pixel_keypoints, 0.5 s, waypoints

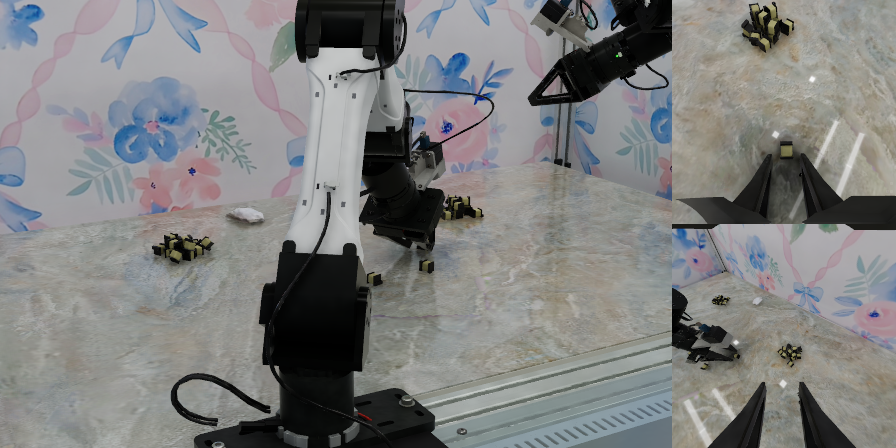R 294 -185 1340, -79 40 47, 40 -25 88, 34. L 115 23 1289, 35 55 76, 86 14 -49, 29. Camera 418, 0 -96 -30

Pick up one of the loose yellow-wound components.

R779248499698312501706305498 L557449501593526505571520498
